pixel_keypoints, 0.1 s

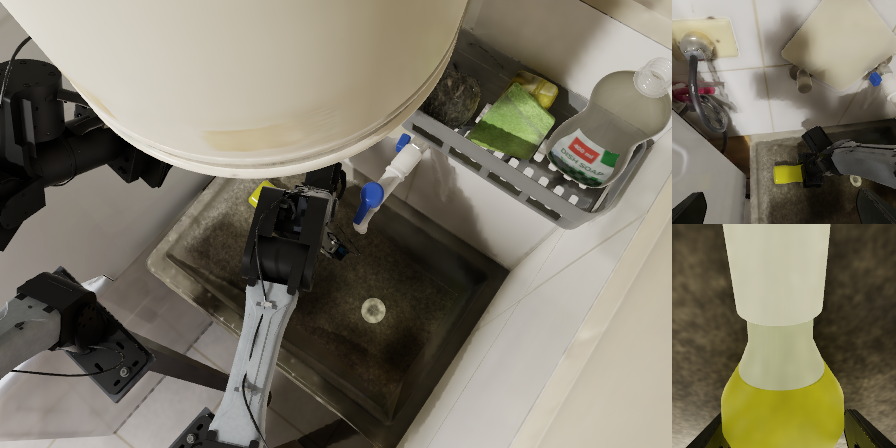R -90 -5 1235, -32 9 94, -60 75 -28, 69. L -212 -133 723, 56 -41 72, 74 64 -21, 92. Camera 1124, 0 -32 -95

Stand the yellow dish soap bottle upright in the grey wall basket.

R472487500469478498448515503 L244384500361383499298297500
